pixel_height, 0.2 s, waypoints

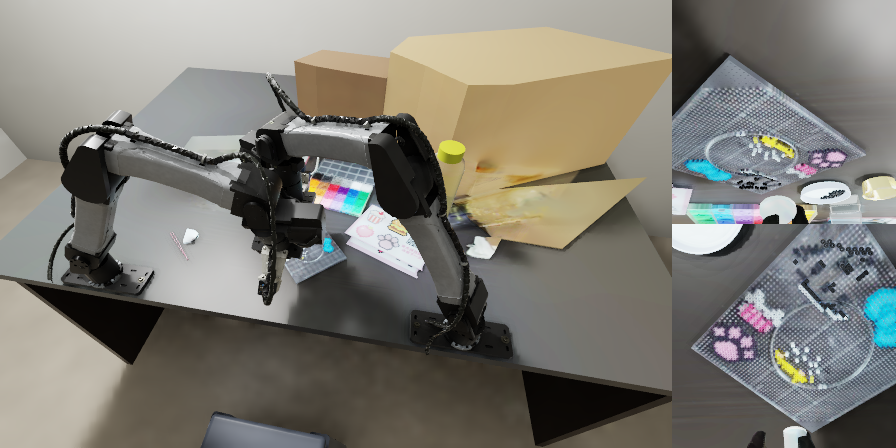R -101 584 509, -1 100 -5, 98 0 -22, 16. L -110 598 453, 6 92 38, -98 -3 22, 8. Camera 672, 0 75 66, 100 0 0

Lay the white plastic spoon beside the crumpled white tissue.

R293222097500499500514 L288250073500499499495
